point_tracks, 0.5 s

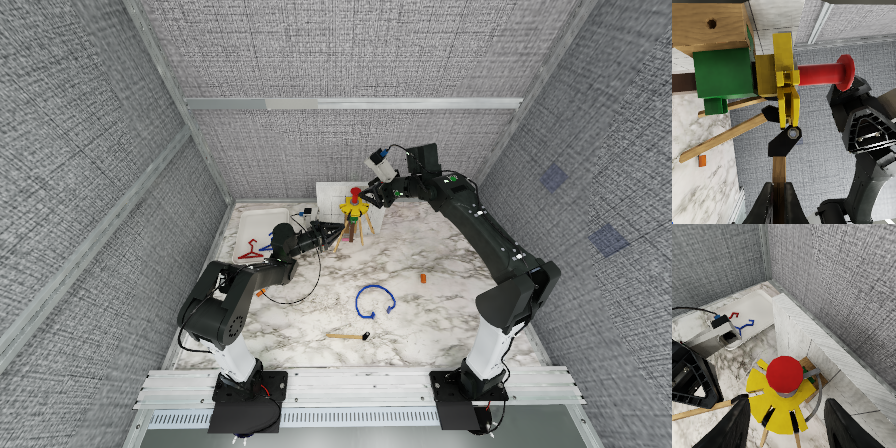R 95 -103 684, -72 -5 69, 56 -63 53, 54. L 16 12 715, 91 -36 20, -4 -55 -84, 10. Camera 796, 0 -64 -77
0: (404.2, 187.5, 0.601)
1: (361.3, 196.9, 0.665)
2: (373.2, 183.4, 0.704)
10: (305.6, 242.2, 0.691)
11: (341.0, 225.3, 0.703)
12: (341.2, 230.3, 0.727)

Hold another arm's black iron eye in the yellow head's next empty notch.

0: (404.2, 187.4, 0.601)
1: (361.2, 196.9, 0.664)
2: (373.2, 183.2, 0.704)
10: (307.0, 240.0, 0.699)
11: (342.0, 223.9, 0.715)
12: (342.1, 227.4, 0.732)
